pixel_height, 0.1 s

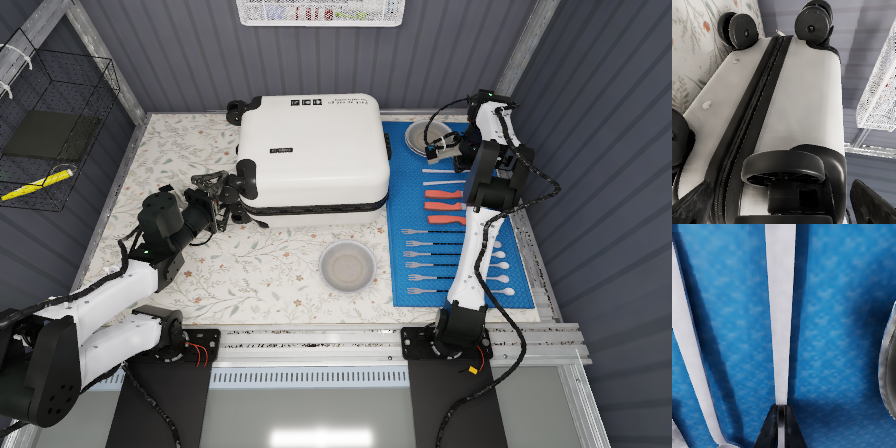R 366 805 673, 1 100 6, 2 -6 100, 6. L -249 663 488, 41 24 88, 11 -97 21, 93. Camera 827, 1 86 52, 100 -1 0

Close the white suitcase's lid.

R458170022500500500520 L225191165500499500501
